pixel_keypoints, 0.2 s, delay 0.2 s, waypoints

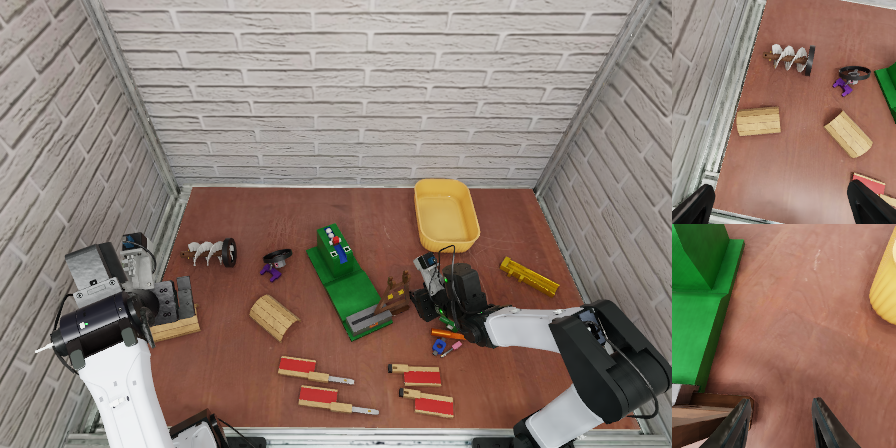R 205 164 959, -37 -11 92, 88 -35 31, 47. L -313 131 692, -13 3 99, 98 -15 13, 93. Camera 901, 0 -63 -77

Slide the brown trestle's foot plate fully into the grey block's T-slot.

R609627493568612494588597492 L299629502
